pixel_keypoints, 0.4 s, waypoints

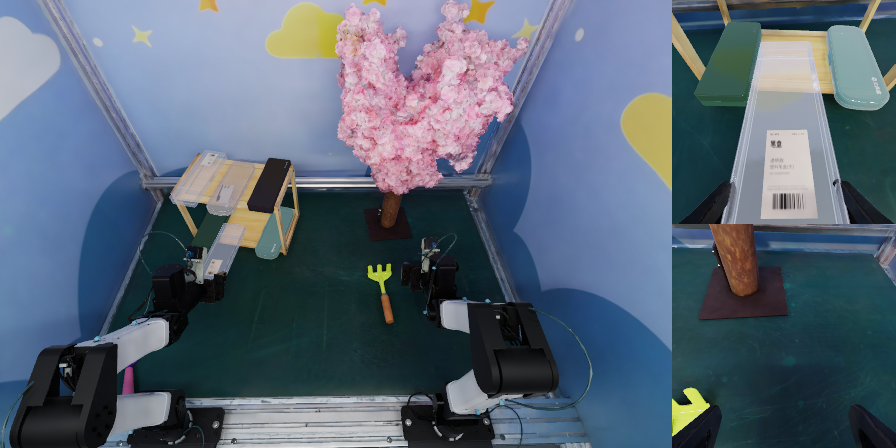R 249 120 951, 3 -31 95, 100 -2 -4, 92. L -344 139 910, 10 -31 94, 99 8 -8, 72. Camera 885, 1 -63 -77

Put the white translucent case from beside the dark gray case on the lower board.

R596592500 L368577551395539538378538533
